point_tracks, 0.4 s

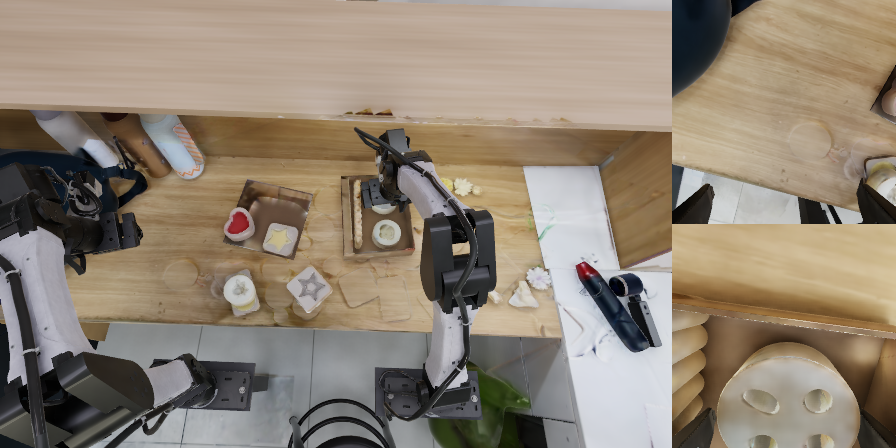R 125 -64 929, -6 19 98, 99 -15 8, 87. L -433 28 690, -9 9 99, 97 -21 11, 91. Camera 852, 1 -41 -91
0: (393.8, 186.0, 0.811)
1: (363.9, 202.4, 0.924)
2: (403.8, 196.7, 0.933)
10: (73.5, 234.7, 0.571)
11: (142.6, 232.3, 0.696)
12: (83.4, 244.6, 0.684)

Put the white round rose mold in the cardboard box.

0: (383.5, 181.2, 0.754)
1: (352.5, 198.6, 0.867)
2: (394.6, 190.6, 0.877)
10: (73.5, 235.2, 0.571)
11: (142.7, 232.6, 0.696)
12: (82.9, 245.0, 0.683)
